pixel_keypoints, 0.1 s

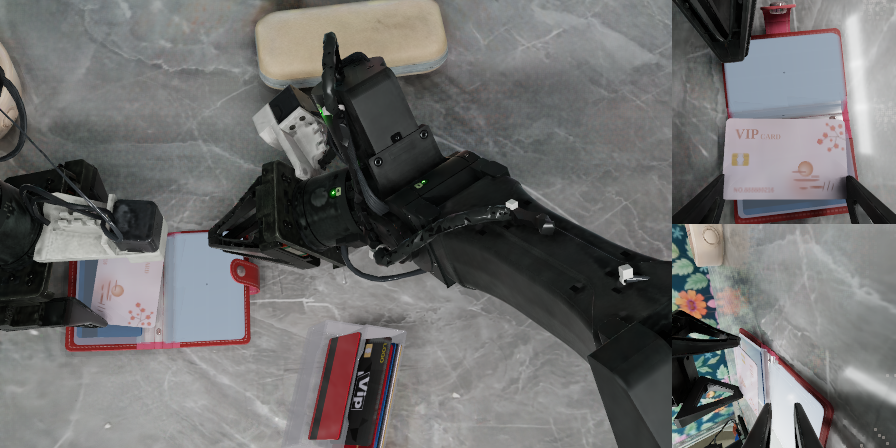R -91 12 768, -84 22 50, 54 26 80, 18. L -198 38 748, 45 35 82, -6 93 -36, 85. Camera 752, 0 -35 -94

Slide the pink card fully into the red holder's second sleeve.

R516478508384520509416538512 L154496503252657504272489501
